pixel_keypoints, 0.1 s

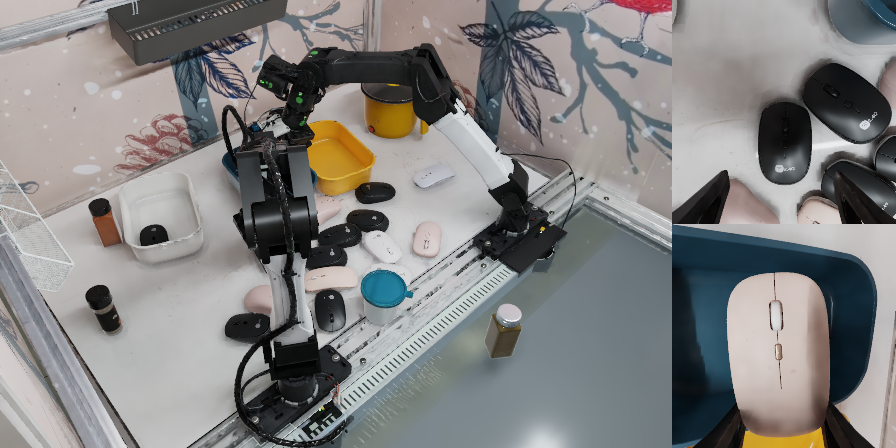R -128 -177 1298, -34 60 72, -54 -75 37, 56. L -137 27 1123, -12 57 81, 86 -36 38, 80. Camera 859, -1 -73 -68

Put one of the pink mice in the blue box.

R460332502453403504440376500 L435468503457508503411535501
